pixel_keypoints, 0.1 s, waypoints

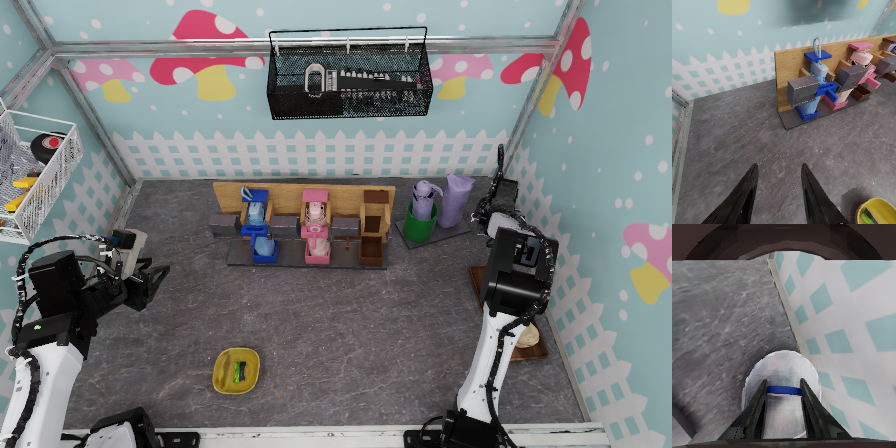R 456 0 1074, 46 4 89, 89 2 -46, 35. L -362 86 782, 37 -34 86, 91 32 -26, 43. Camera 882, 0 -61 -79

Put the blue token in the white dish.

R660497499651499502677499497 L268609500332571501310557499
